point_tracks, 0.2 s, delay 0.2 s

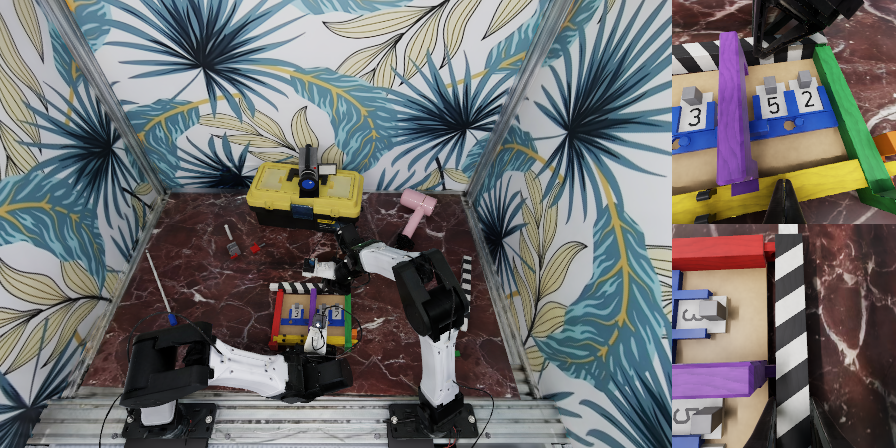R -34 185 961, -56 50 66, 3 -78 63, 22. L -40 307 855, 14 -20 97, 98 15 -12, 0. Camera 898, 2 -62 -79
0: (348.3, 270.0, 0.882)
1: (324.1, 293.1, 0.948)
2: (324.9, 280.4, 0.974)
10: (310.8, 369.5, 0.739)
11: (324.5, 341.4, 0.854)
12: (317.1, 340.0, 0.856)

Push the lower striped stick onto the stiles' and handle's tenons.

0: (348.1, 269.8, 0.882)
1: (324.1, 290.9, 0.952)
2: (324.5, 281.9, 0.970)
10: (310.0, 370.1, 0.740)
11: (323.3, 343.1, 0.856)
12: (315.9, 341.6, 0.858)
